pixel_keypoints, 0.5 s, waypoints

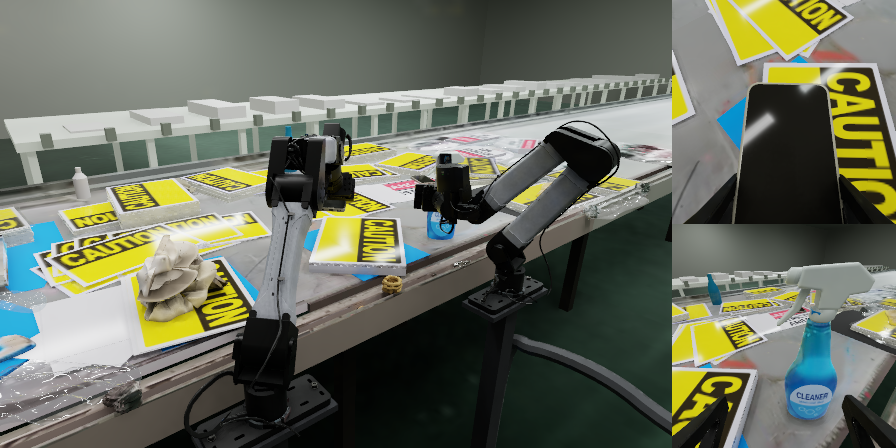R 275 -86 1218, 2 -27 96, 100 2 -2, 91. L -7 -66 1210, 5 41 91, 100 4 -8, 71. Camera 534, 0 -93 -36

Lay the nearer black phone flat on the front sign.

R609468500580452500619454500 L515448520527481518509479517
